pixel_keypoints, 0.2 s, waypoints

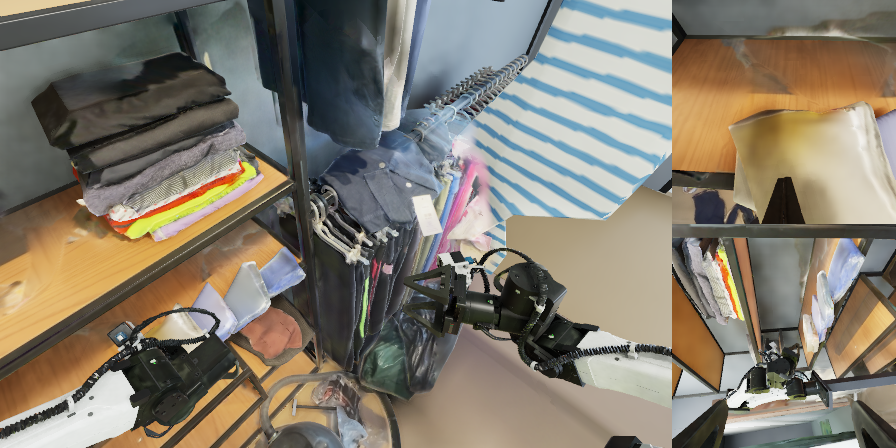R 136 132 564, -94 -12 31, 14 70 70, 90. L -355 259 596, -64 -3 77, 64 -56 52, 0. Camera 727, 0 -66 -75

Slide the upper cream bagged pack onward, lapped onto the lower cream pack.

R645628500575581496573631503 L332722527324685525315697526
